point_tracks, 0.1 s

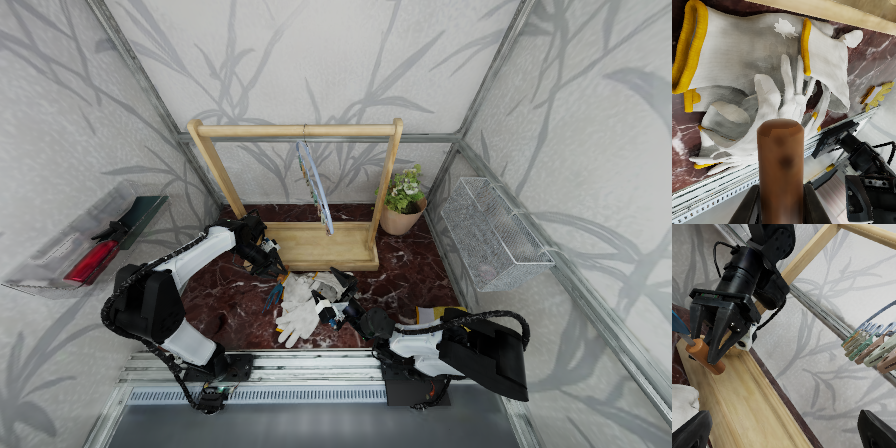R -35 176 597, -71 -64 30, 58 -77 -25, 92. L -191 176 694, 61 65 46, 79 -55 -28, 23. Camera 798, 0 -63 -77
0: (353.7, 313.0, 0.561)
1: (314.1, 295.0, 0.611)
2: (335.3, 269.0, 0.583)
10: (254.2, 254.4, 0.639)
11: (286.0, 271.1, 0.688)
12: (277.3, 277.0, 0.700)

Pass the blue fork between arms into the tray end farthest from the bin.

0: (349.2, 315.4, 0.546)
1: (308.6, 296.8, 0.594)
2: (329.1, 271.1, 0.558)
10: (261.6, 251.6, 0.639)
11: (292.7, 271.0, 0.667)
12: (289.1, 274.2, 0.674)
